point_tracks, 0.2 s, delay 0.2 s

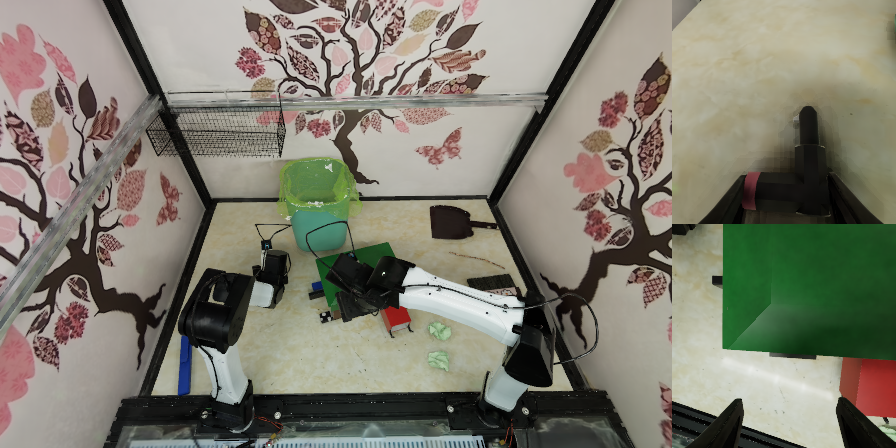R 53 203 769, -13 38 92, 94 -24 23, 68. L -226 149 1015, -29 -16 94, 95 -12 27, 56. Camera 889, -1 -64 -76
0: (367.6, 296.8, 0.659)
1: (340.5, 309.4, 0.759)
2: (372.8, 299.0, 0.779)
10: (271.9, 280.5, 0.902)
11: (280.0, 266.6, 1.025)
12: (256.9, 270.4, 1.004)

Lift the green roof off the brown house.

0: (366.1, 296.0, 0.674)
1: (341.6, 305.8, 0.779)
2: (373.7, 296.4, 0.794)
10: (271.9, 280.6, 0.902)
11: (274.0, 267.6, 1.020)
12: (263.2, 269.4, 1.010)
